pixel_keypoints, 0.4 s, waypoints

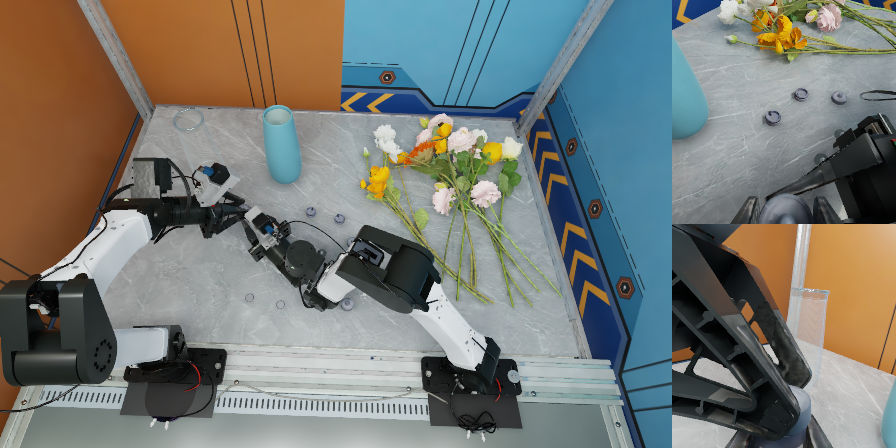R -196 -18 834, -69 -69 21, 72 -64 26, 25. L -201 -34 809, 79 -7 61, 46 73 -50, 31. Camera 837, 2 -51 -86

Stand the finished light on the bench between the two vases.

R447545500398505495426471506 L349480500410485505404468496
